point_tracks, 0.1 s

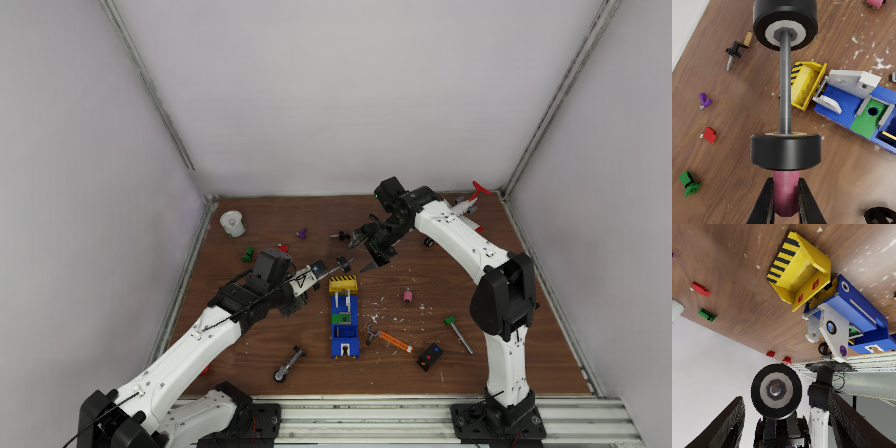R 58 91 821, -61 59 53, 52 80 -30, 66. L -86 162 793, 37 7 93, 51 82 -26, 17. Camera 879, -4 -64 -77
0: (389.5, 232.2, 0.758)
1: (349.2, 245.3, 0.834)
2: (366.7, 272.3, 0.809)
10: (276.4, 294.4, 0.682)
11: (305.8, 294.0, 0.788)
12: (298.8, 281.4, 0.798)

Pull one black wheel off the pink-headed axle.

0: (388.9, 229.9, 0.749)
1: (346.8, 242.0, 0.822)
2: (364.2, 269.6, 0.800)
10: (276.4, 294.4, 0.682)
11: (304.1, 291.1, 0.790)
12: (300.4, 284.2, 0.796)
